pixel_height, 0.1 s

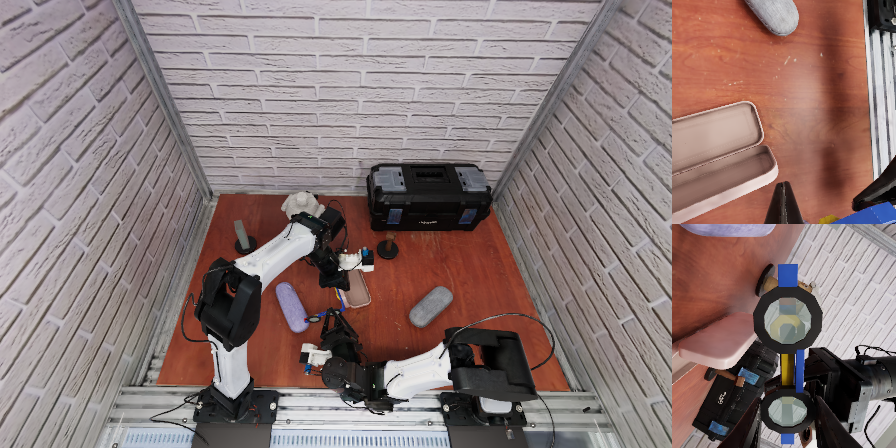R 9 758 303, -22 13 97, -50 -87 1, 37. L 39 757 385, 48 85 -21, -1 -24 -97, 0. Camera 900, 1 78 62, 100 -2 0

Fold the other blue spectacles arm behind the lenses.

R335316142500500500486 L334292134503501497500
